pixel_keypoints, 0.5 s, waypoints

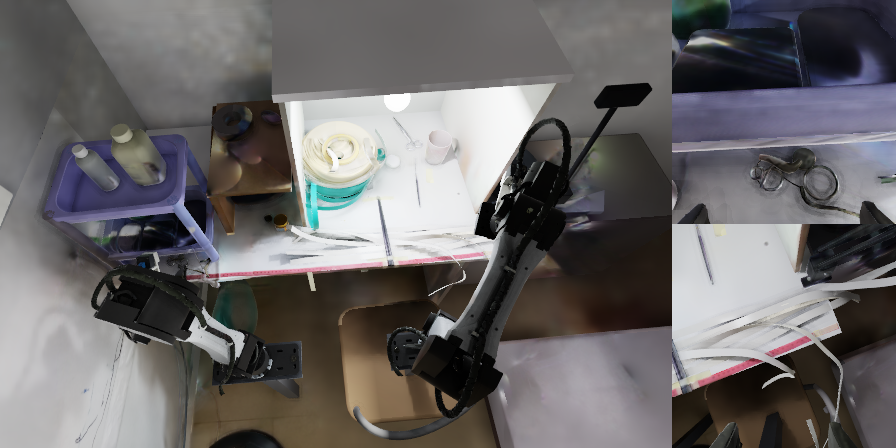R 328 2 777, 15 2 99, 96 23 -15, 48. L -440 122 975, -6 -58 81, 100 -7 3, 80. Camera 938, -2 -49 -87

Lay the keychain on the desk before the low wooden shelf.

R674500500637495501675507499 L323610537357557532318561533
